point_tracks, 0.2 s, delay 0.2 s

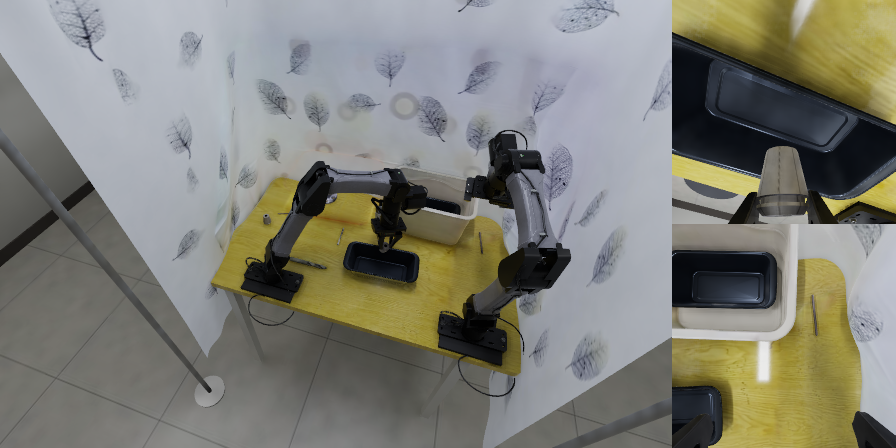R 442 -69 1008, 13 29 95, 96 21 -20, 92. L 165 69 1132, -3 80 60, 99 -6 14, 32. Camera 998, 0 -68 -73
0: (497.8, 184.3, 0.895)
1: (465.4, 196.9, 1.019)
2: (504.8, 204.3, 0.997)
10: (390.2, 215.3, 1.061)
11: (393.0, 244.1, 1.136)
12: (377.8, 245.2, 1.129)

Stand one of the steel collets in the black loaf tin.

0: (497.8, 184.3, 0.894)
1: (465.4, 196.9, 1.019)
2: (504.9, 204.3, 0.997)
10: (400.6, 226.8, 1.084)
11: (402.4, 259.0, 1.135)
12: (396.4, 259.3, 1.135)
